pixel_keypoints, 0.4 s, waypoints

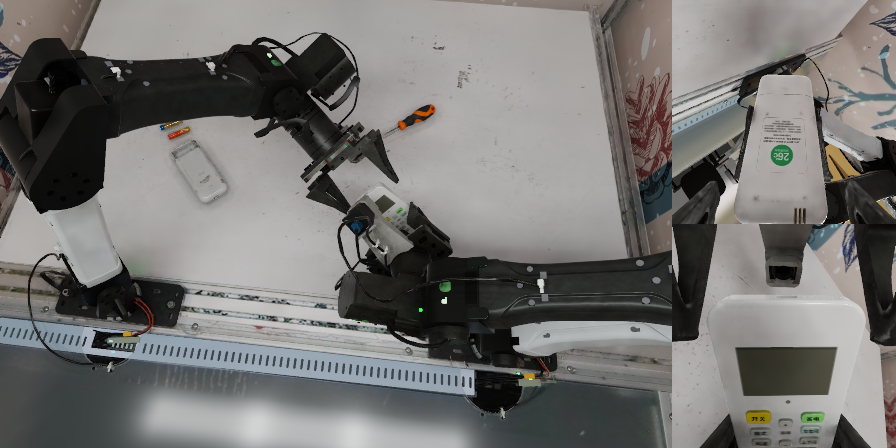R 99 -6 658, -3 -65 76, 68 -57 -46, 55. L 50 -44 630, 67 72 15, 70 -56 -43, 81. Camera 719, 0 -38 -93

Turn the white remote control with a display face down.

R578581497548509491580474500 L479363497562422494509487499
